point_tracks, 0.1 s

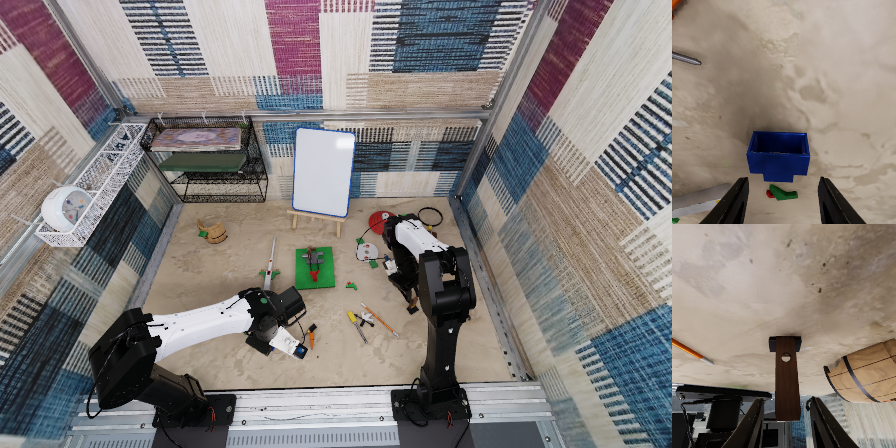R 233 219 891, 28 87 41, 85 -42 30, 30. L -188 324 835, -11 55 83, -47 70 -53, 51. Camera 902, -1 -62 -78
0: (405.5, 264.1, 0.842)
1: (406.4, 300.4, 0.883)
2: (419.3, 292.2, 0.898)
10: (266.1, 326.9, 0.736)
11: (262.2, 349.7, 0.817)
12: (276.9, 327.0, 0.854)

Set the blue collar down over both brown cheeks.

0: (413.5, 270.5, 0.816)
1: (408.0, 302.6, 0.878)
2: (421.0, 294.3, 0.894)
10: (267.2, 323.5, 0.742)
11: (264.1, 348.8, 0.816)
12: (273.1, 327.7, 0.855)
